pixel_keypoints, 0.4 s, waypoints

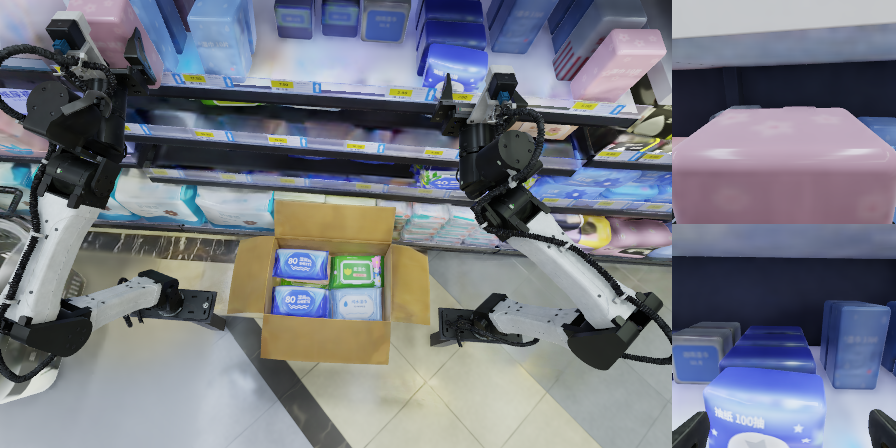R 242 -246 622, 7 -97 22, 100 6 -3, 93. L -362 -304 578, -3 -98 17, 100 -2 6, 74. Camera 966, 2 -39 -92

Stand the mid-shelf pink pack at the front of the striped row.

R640385503604287501673292500 L220326460262220451206211454
